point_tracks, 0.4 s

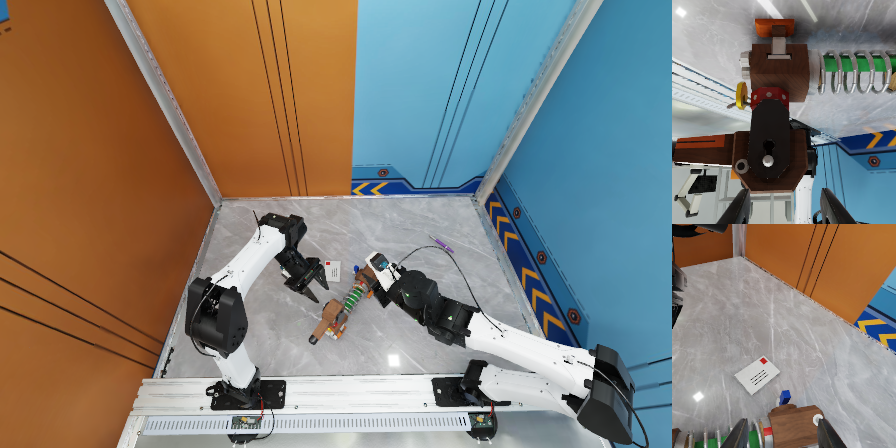R 98 128 752, -54 -36 76, 74 -63 23, 44. L -44 192 765, 57 75 33, 58 -65 48, 44. Camera 892, -2 -63 -78
0: (403.6, 295.5, 0.661)
1: (363.3, 278.8, 0.745)
2: (380.1, 263.2, 0.759)
10: (293.3, 262.7, 0.726)
11: (327.2, 284.4, 0.781)
12: (313.1, 302.3, 0.750)

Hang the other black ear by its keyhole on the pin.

0: (409.2, 258.9, 0.741)
1: (383.0, 260.7, 0.852)
2: (394.7, 246.9, 0.862)
10: (308.3, 240.4, 0.728)
11: (335.9, 263.1, 0.800)
12: (319.5, 277.9, 0.781)
